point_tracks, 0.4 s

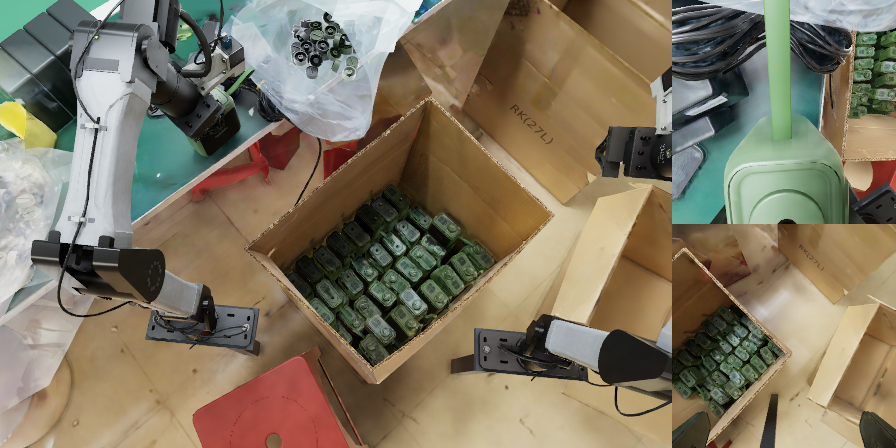R 440 -102 685, 6 -14 99, 100 7 -5, 92. L -206 -172 746, 17 8 98, 71 68 -18, 49. Camera 1487, 0 -34 -94
0: (690.0, 155.0, 0.567)
1: (594.7, 152.9, 0.688)
2: (672.7, 157.9, 0.683)
10: (168.6, 90.0, 0.628)
11: (222.3, 130.7, 0.740)
12: (194.1, 103.5, 0.752)

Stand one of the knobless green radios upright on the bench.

0: (690.0, 155.0, 0.567)
1: (594.8, 152.8, 0.688)
2: (672.7, 157.8, 0.683)
10: (177.2, 82.2, 0.648)
11: (227.1, 122.1, 0.758)
12: (207.7, 103.7, 0.770)
